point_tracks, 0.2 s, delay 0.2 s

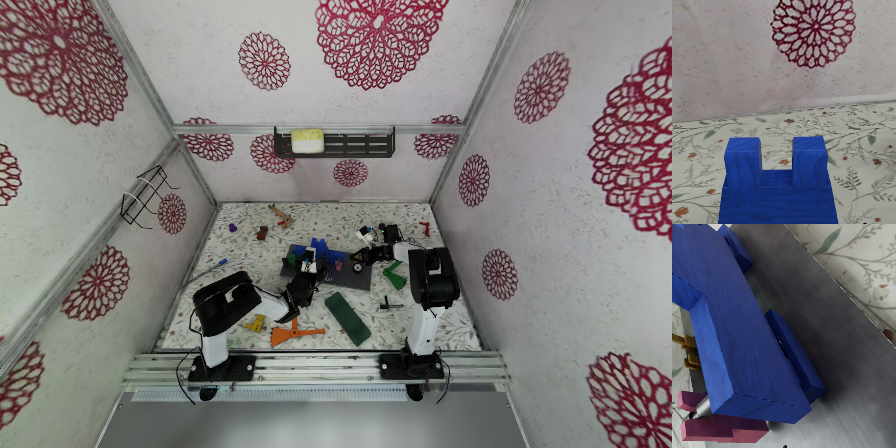R 70 137 940, -85 20 49, 48 -9 87, 0. L -76 111 864, 18 -74 65, 98 15 -10, 61. Camera 887, 0 -64 -77
0: (381.0, 253.4, 0.882)
1: (352.1, 258.0, 0.932)
2: (354.2, 256.9, 0.949)
10: (307.7, 282.5, 0.787)
11: (326.4, 255.2, 0.860)
12: (305.4, 251.8, 0.868)

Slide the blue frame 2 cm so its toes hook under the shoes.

0: (377.0, 254.9, 0.892)
1: (348.8, 259.4, 0.942)
2: (350.8, 258.3, 0.960)
10: (307.2, 281.6, 0.781)
11: (325.9, 253.9, 0.853)
12: (305.0, 250.6, 0.862)
